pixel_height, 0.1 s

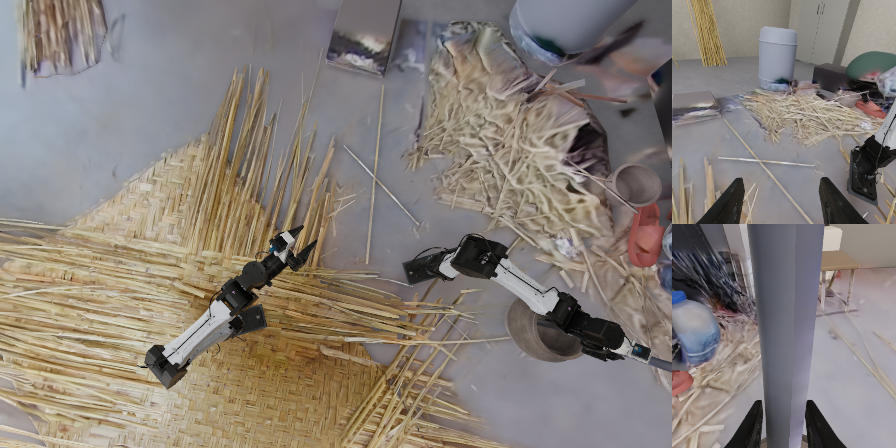R 757 1063 -150, 85 33 -40, -44 5 -90, 32. L -84 1043 156, 74 9 67, 67 -10 -73, 54. Camera 1480, 0 98 18, 100 0 0

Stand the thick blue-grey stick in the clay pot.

R618352399502503502468 L307236436500500500501
